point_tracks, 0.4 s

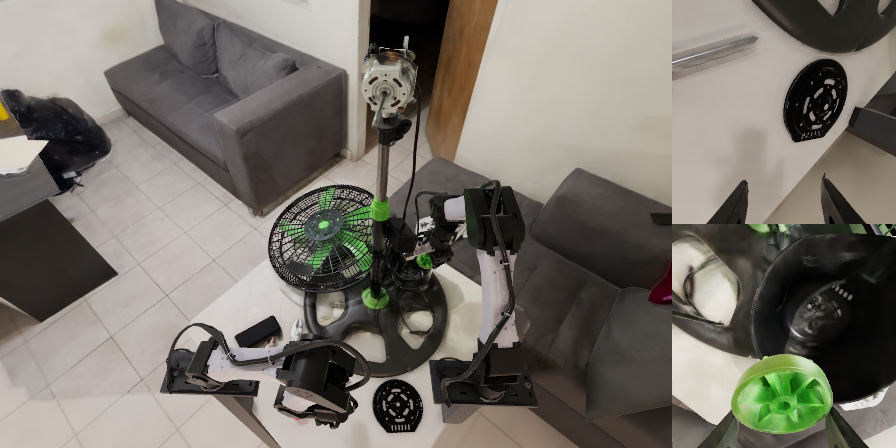R 308 111 1172, -3 59 80, -23 -79 57, 56. L 30 498 986, 56 39 73, 78 -54 -32, 47. Camera 1200, -3 -63 -78
0: (441.3, 237.5, 1.075)
1: (435.9, 268.5, 1.150)
2: (427.0, 248.8, 1.193)
10: (320.9, 406.3, 0.899)
11: (357.0, 402.8, 0.975)
12: (337.6, 412.0, 0.996)

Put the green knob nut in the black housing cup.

0: (423.7, 231.4, 1.098)
1: (420.9, 260.3, 1.178)
2: (414.4, 242.4, 1.217)
10: (320.9, 406.3, 0.899)
11: (357.0, 402.8, 0.975)
12: (337.6, 412.1, 0.997)
